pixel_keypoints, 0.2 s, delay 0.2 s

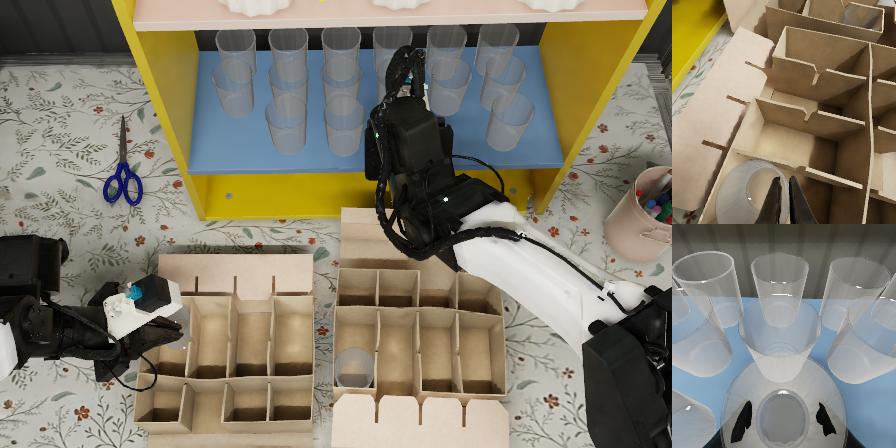R 83 -130 846, -3 -56 83, 100 -4 0, 45. L -207 136 821, 73 12 68, 28 85 -45, 5. Camera 869, 0 -46 -89

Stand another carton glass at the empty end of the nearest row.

R576419494542352495588350495 L214628403323644413319620412
